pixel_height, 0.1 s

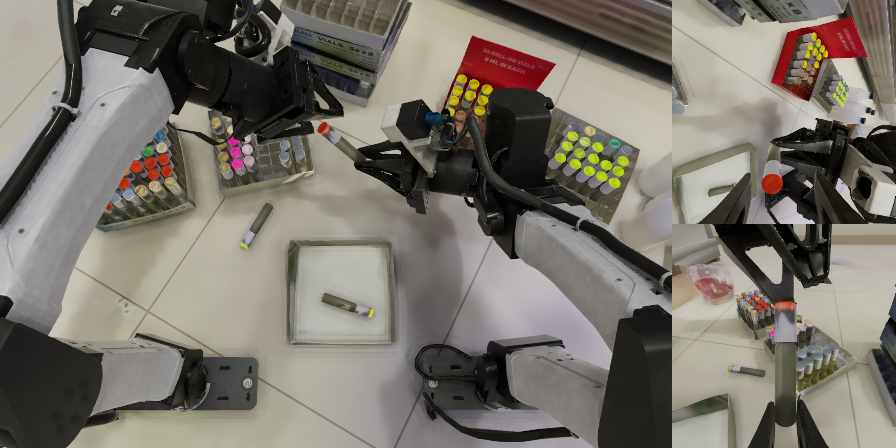R 35 551 268, -93 26 28, 29 2 96, 13. L -22 485 290, 68 72 14, 73 -69 4, 43. Camera 710, -1 95 31, 100 1 0

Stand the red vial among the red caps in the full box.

R366160158500500500494 L320128213497498503501
